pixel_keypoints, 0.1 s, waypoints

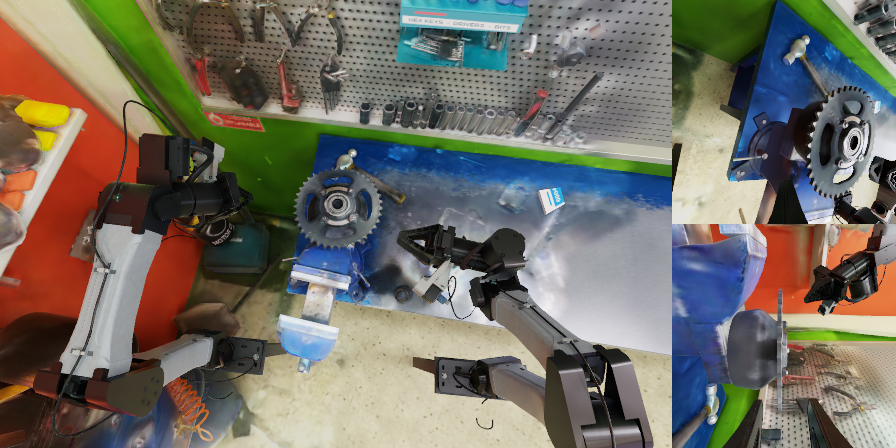R 140 30 699, -96 -24 14, -6 -33 -94, 34. L -177 -53 680, 51 -9 85, 80 -31 -51, 0. Camera 890, -4 -33 -94

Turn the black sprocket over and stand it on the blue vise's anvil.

R626543500566529504569517495 L362462500416458501409463501
